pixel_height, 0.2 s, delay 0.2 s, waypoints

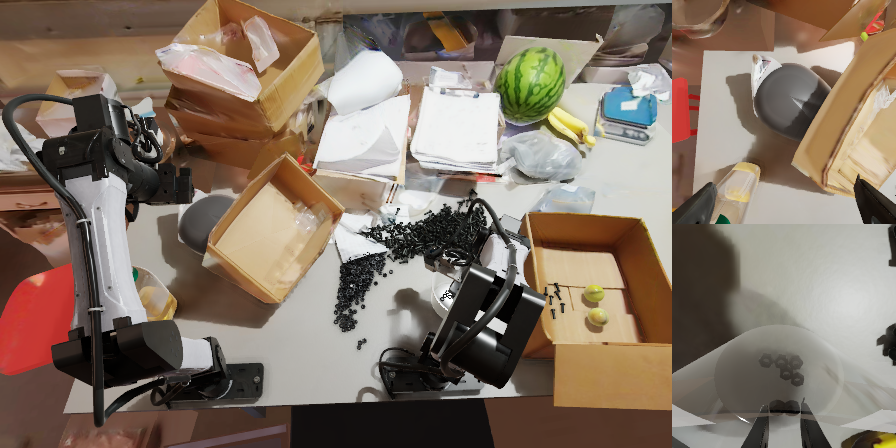R 268 826 348, -9 99 6, 60 0 80, 20. L -328 553 439, -4 88 48, 100 1 6, 92. Camera 865, -2 83 55, 100 2 0

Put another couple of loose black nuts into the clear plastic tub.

R457296037501499503495 L165193312500500500500
